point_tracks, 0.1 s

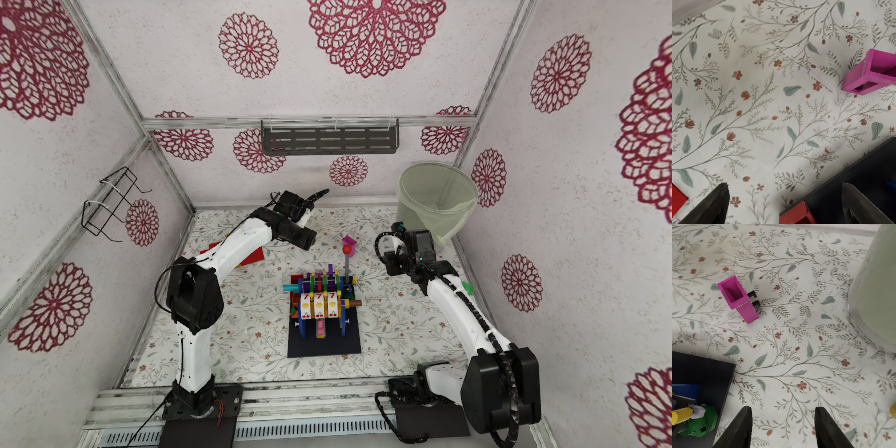R 178 108 838, -22 -2 98, 96 -16 21, 43. L -112 47 912, 26 23 94, 86 38 -33, 72. Camera 884, 0 -65 -76
0: (410.7, 264.1, 0.721)
1: (382.8, 259.7, 0.831)
2: (401.0, 256.1, 0.845)
10: (288.9, 230.5, 0.800)
11: (314.7, 243.0, 0.897)
12: (292.8, 232.4, 0.928)

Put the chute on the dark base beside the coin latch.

0: (417.3, 264.8, 0.700)
1: (390.3, 266.4, 0.812)
2: (409.5, 264.0, 0.823)
10: (300.4, 228.4, 0.808)
11: (326.9, 239.6, 0.903)
12: (305.8, 227.7, 0.937)
